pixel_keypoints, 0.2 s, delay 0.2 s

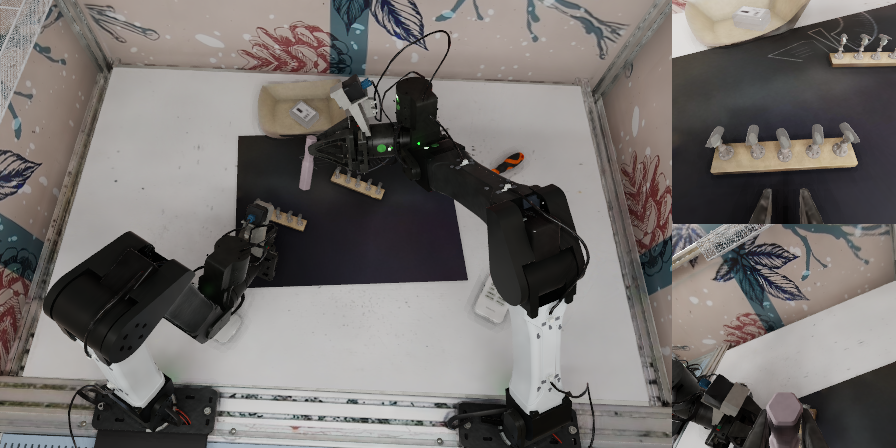R -36 -134 834, -99 8 6, 0 -64 77, 19. L -130 14 940, 33 -56 76, 92 37 -13, 17. Camera 891, 2 -42 -91

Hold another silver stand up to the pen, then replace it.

R548375500479390506480379494 L410556509448502506428492507
